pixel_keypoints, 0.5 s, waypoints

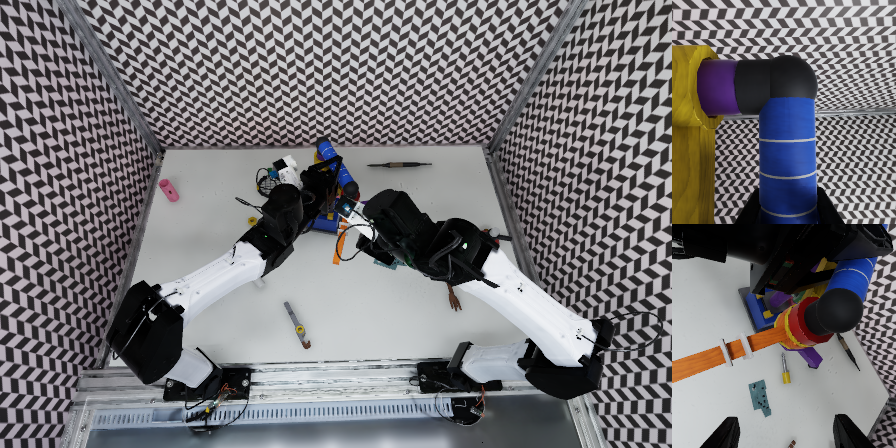R 73 -1 704, -28 -23 93, 51 -86 -5, 59. L 2 -127 770, 55 -74 39, 0 -46 -89, 30. Camera 943, 2 -49 -87

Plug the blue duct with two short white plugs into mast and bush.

R563523500526525500546474500 L469472502501401496501427510
